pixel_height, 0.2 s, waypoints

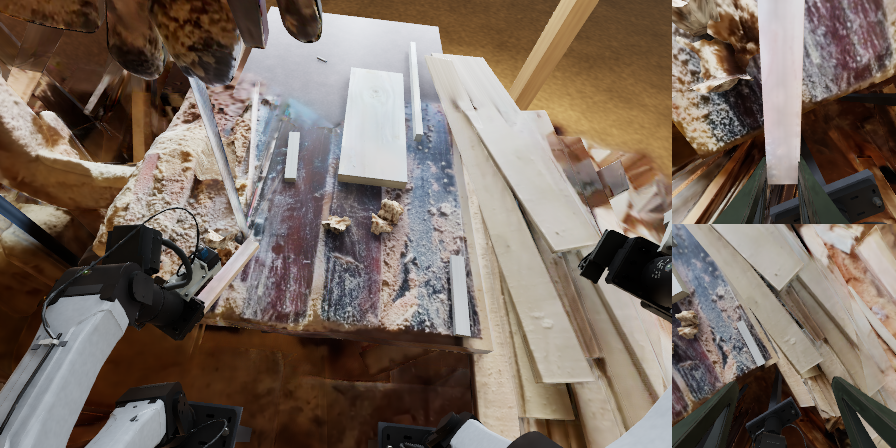R 422 392 184, 26 88 39, 83 1 -56, 92. L -224 618 200, 14 97 21, 86 -2 -50, 29. Camera 700, 6 83 55, 100 -7 0

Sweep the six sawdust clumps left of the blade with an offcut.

R620282308500500500500 L175310086506542501471
